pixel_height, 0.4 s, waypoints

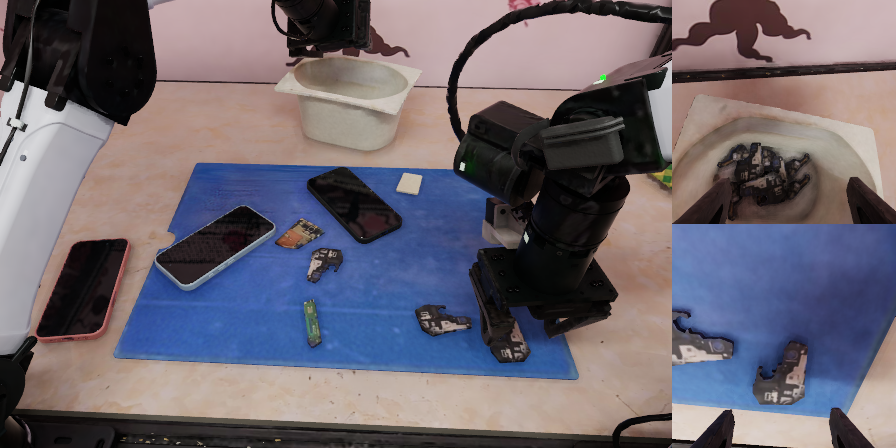R 188 404 283, 0 100 0, 100 0 9, 61. L 10 294 730, 36 68 64, 93 -25 -26, 75. Camera 445, 0 68 74, 100 0 0

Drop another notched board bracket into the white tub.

R512346010499500500501 L342047150499500500501
